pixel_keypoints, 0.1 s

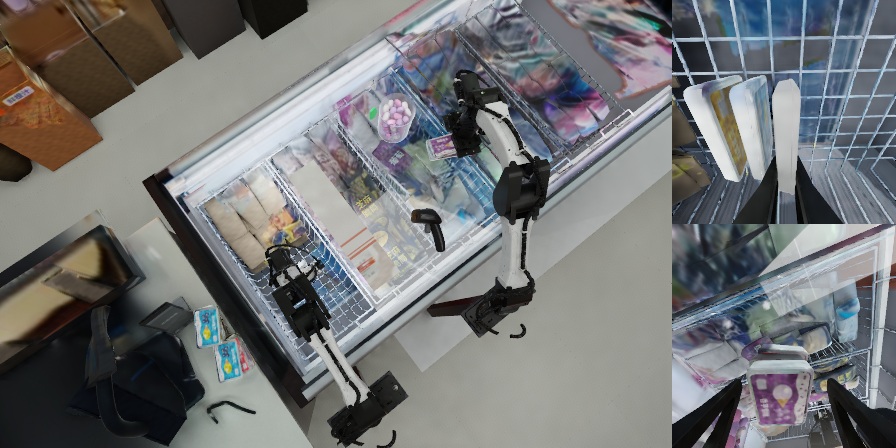R 352 -239 1249, 0 23 97, 30 93 -21, 87. L -136 214 1465, 0 26 97, 60 77 -21, 15. Camera 1620, 0 -23 -97

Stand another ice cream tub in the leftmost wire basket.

R630352501612357500624401501 L458585502463594503459586501
